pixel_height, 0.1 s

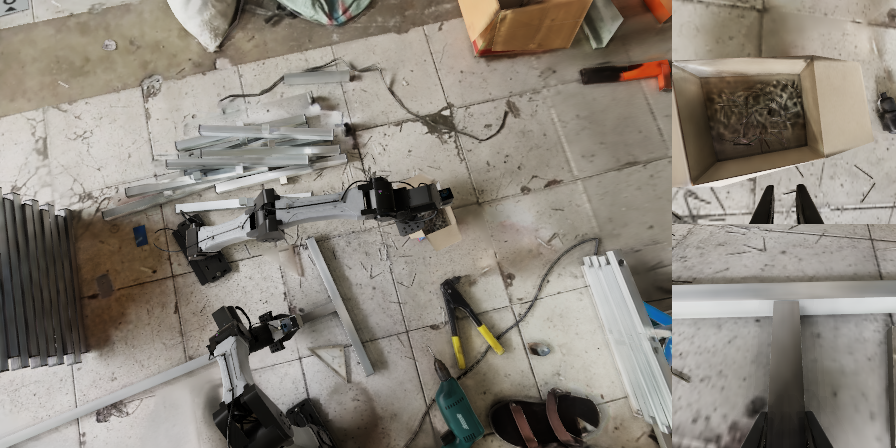R -100 1137 -46, 76 57 31, 38 -1 -92, 25. L 215 1030 218, 50 87 2, 26 -13 -96, 16. Camera 1169, 0 98 19, 100 0 0

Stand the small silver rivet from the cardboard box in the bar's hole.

R298322027499501502475 L420215148504496495499
